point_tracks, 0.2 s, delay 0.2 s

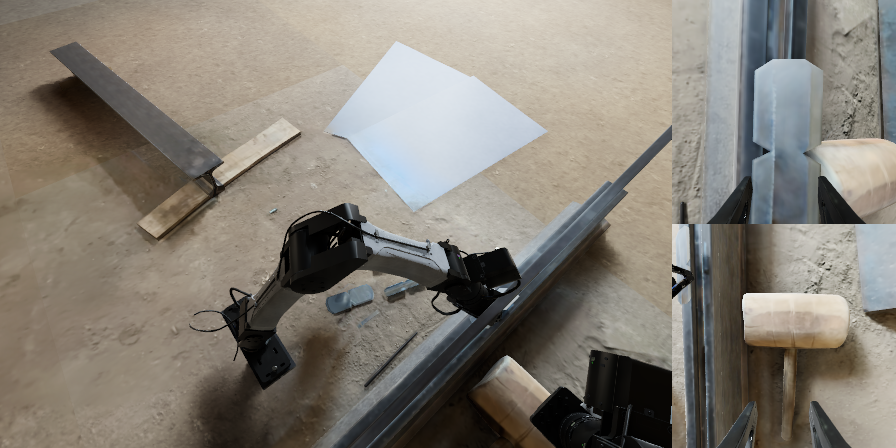R 335 294 498, 31 33 89, 63 63 -46, 39. L 336 194 759, 58 50 65, 59 29 -75, 48. Camera 902, 0 -57 -82
0: (594.6, 444.9, 0.392)
1: (546.5, 407.3, 0.512)
2: (584.6, 443.6, 0.485)
10: (469.7, 291.3, 0.681)
11: (501.6, 318.8, 0.733)
12: (473.3, 304.0, 0.784)

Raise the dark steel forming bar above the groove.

0: (594.5, 443.1, 0.393)
1: (546.2, 405.8, 0.513)
2: (584.9, 442.5, 0.485)
10: (470.7, 291.6, 0.682)
11: (501.4, 318.6, 0.736)
12: (475.2, 304.8, 0.784)
